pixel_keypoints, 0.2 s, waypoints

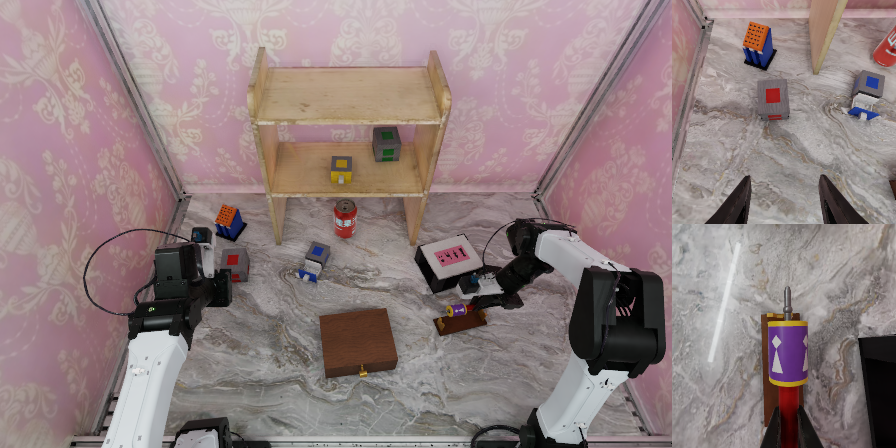R 330 190 892, -46 64 62, -22 -75 62, 12. L -249 114 791, 1 -10 99, 100 0 -1, 50. Camera 883, -1 -64 -77

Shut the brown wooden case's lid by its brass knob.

R675581507643629515639618506 L360606500397581500367581500
